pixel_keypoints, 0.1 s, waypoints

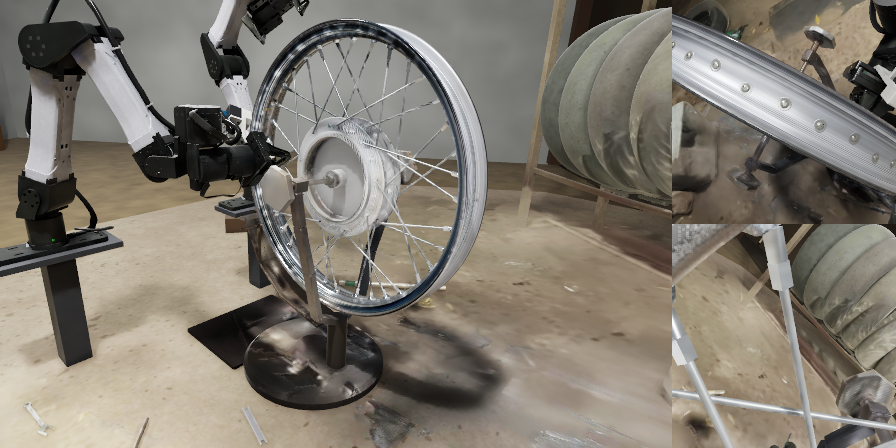R -102 -134 864, 71 -21 68, 56 -43 -71, 0. L -115 -407 895, 23 79 -56, -84 46 30, 92. Camera 593, 3 -95 -33

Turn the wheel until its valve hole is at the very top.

R398426507448420506453411506 L436160500423228500466179500
